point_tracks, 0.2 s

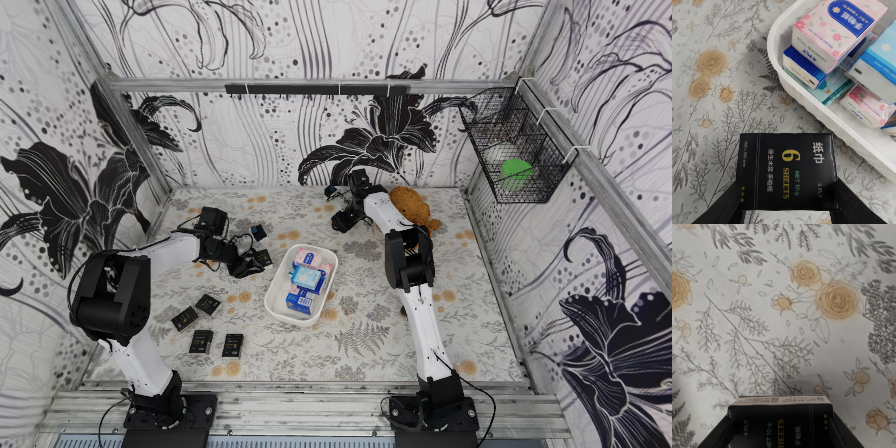R 15 -6 1097, -41 30 86, 65 -57 50, 57. L -232 111 955, 58 30 76, 43 68 -59, 56. Camera 888, 0 -63 -77
0: (356.9, 210.4, 0.993)
1: (333.1, 228.8, 1.077)
2: (347.7, 215.9, 1.116)
10: (222.9, 252.3, 0.864)
11: (261.1, 271.7, 0.933)
12: (253.7, 252.2, 0.978)

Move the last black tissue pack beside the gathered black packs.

0: (356.8, 205.8, 0.975)
1: (334.3, 222.7, 1.066)
2: (346.5, 211.9, 1.095)
10: (220.1, 246.6, 0.848)
11: (258.6, 264.1, 0.922)
12: (252.4, 247.8, 0.958)
